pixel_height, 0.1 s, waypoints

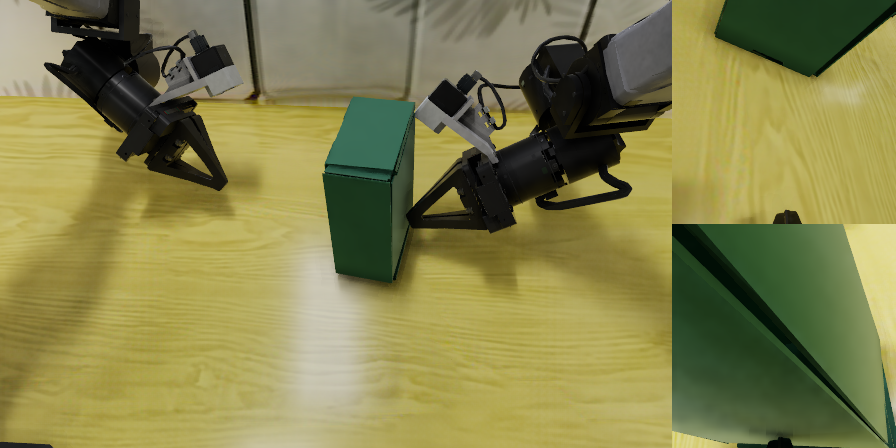R 88 465 428, -87 49 -8, 20 49 85, 0. L -130 463 481, 75 49 -45, -20 -48 -85, 0. Camera 514, 0 75 67, 100 0 0

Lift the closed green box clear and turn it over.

L216177052500500501500
